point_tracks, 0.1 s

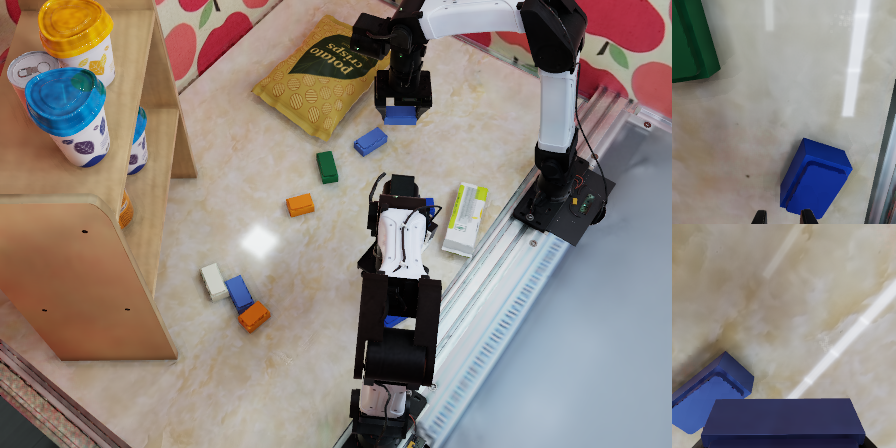R 128 -219 1429, 1 53 85, 100 1 -2, 63. L 91 115 1236, -1 53 85, 80 52 -31, 19. Camera 1170, 1 -53 -85
0: (405.1, 70.6, 1.328)
1: (379.7, 113.5, 1.430)
2: (421.5, 114.0, 1.429)
10: (394.6, 256.8, 1.134)
11: (398.5, 297.3, 1.229)
12: (379.9, 284.9, 1.242)

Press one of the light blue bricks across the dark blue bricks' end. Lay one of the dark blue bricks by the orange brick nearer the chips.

0: (411.6, 63.6, 1.328)
1: (388.0, 108.0, 1.428)
2: (423.4, 107.2, 1.430)
10: (396.2, 260.6, 1.129)
11: (399.6, 302.3, 1.223)
12: (382.4, 288.1, 1.238)
